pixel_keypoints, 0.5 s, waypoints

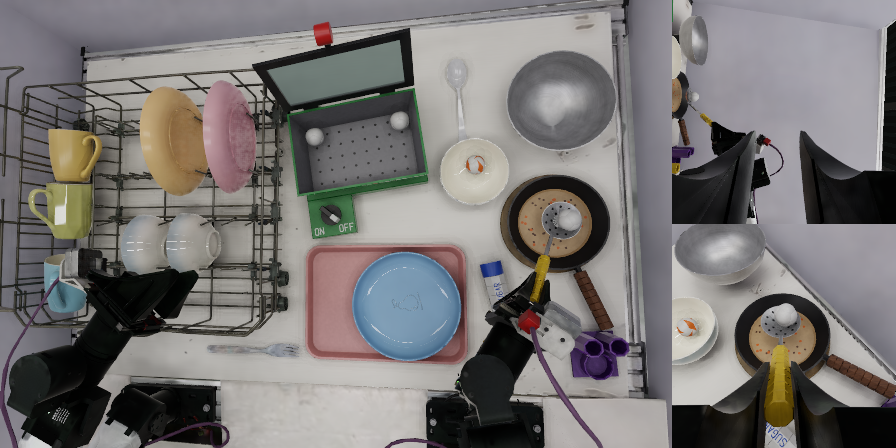R 290 85 640, 58 -79 19, 81 55 -20, 16. L -210 68 585, 58 -81 -7, -31 -15 -94, 33. Camera 876, -19 -8 -98

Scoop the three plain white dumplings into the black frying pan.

R681663449705558504717571510 L291685500326576499353578499
